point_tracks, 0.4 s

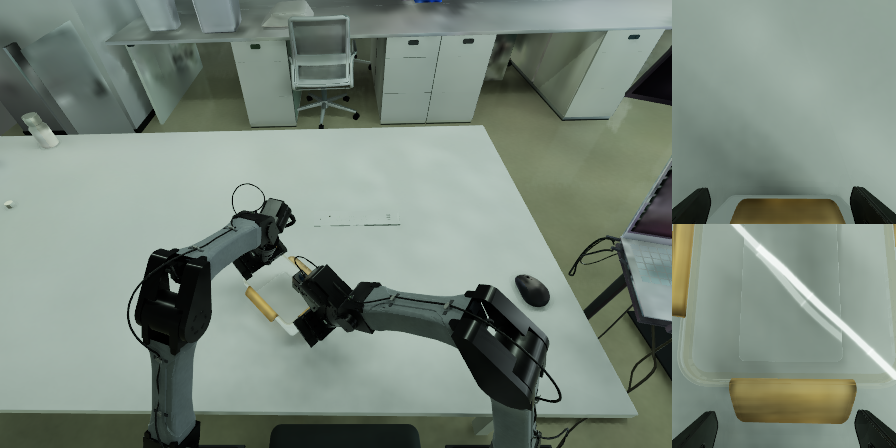R -49 226 814, -38 31 87, 71 -51 49, 87. L -219 104 932, -32 37 88, 71 -52 47, 87. Camera 817, -3 -69 -72
0: (334.2, 313.1, 0.709)
1: (298.9, 332.0, 0.787)
2: (331.4, 303.4, 0.840)
10: (262.7, 248.3, 0.827)
11: (272.7, 250.6, 0.957)
12: (241.0, 272.7, 0.906)

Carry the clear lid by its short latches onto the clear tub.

0: (331.9, 307.5, 0.697)
1: (295.3, 324.6, 0.777)
2: (329.0, 295.7, 0.828)
10: (263.0, 245.4, 0.820)
11: (273.5, 248.1, 0.951)
12: (241.1, 270.4, 0.900)
